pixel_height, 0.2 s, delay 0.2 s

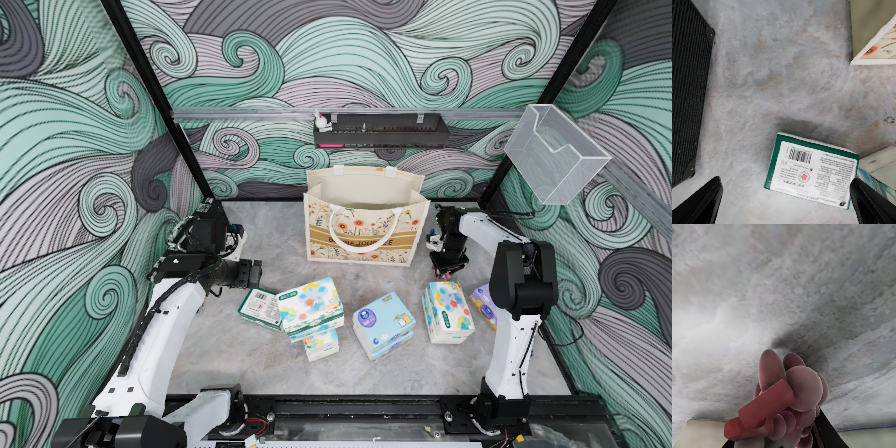R 357 774 440, 4 99 -15, 97 0 25, 35. L -246 615 354, 5 88 48, 100 -1 -9, 92. Camera 802, 0 76 65, 100 0 0

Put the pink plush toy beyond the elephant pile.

R442275022500500500546 L242272187500500500502
